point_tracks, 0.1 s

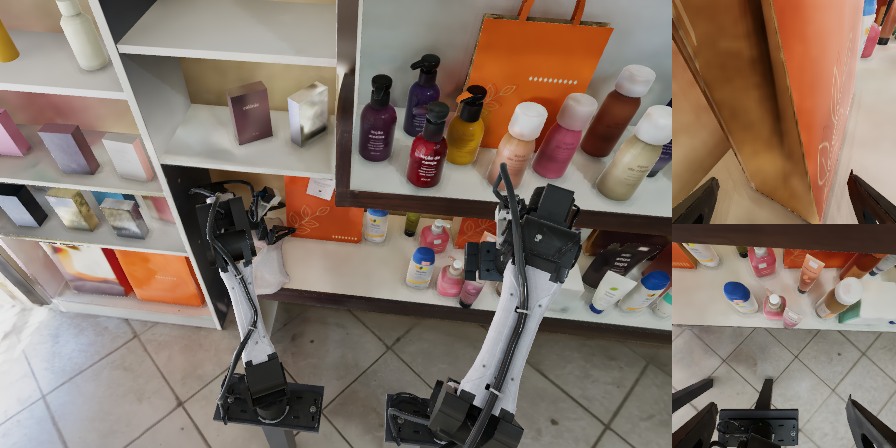R 290 80 782, 7 20 98, 99 6 -8, 92. L -139 -18 1208, 89 -7 45, 35 75 -57, 91. Camera 955, 1 -65 -76
0: (518.3, 260.8, 0.664)
1: (464.2, 266.1, 0.786)
2: (527.4, 270.5, 0.777)
10: (244.2, 220.6, 1.154)
11: (292.0, 232.6, 1.176)
12: (281.0, 203.5, 1.240)

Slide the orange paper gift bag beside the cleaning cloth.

10: (244.0, 217.8, 1.121)
11: (294.2, 225.4, 1.149)
12: (278.2, 199.0, 1.215)
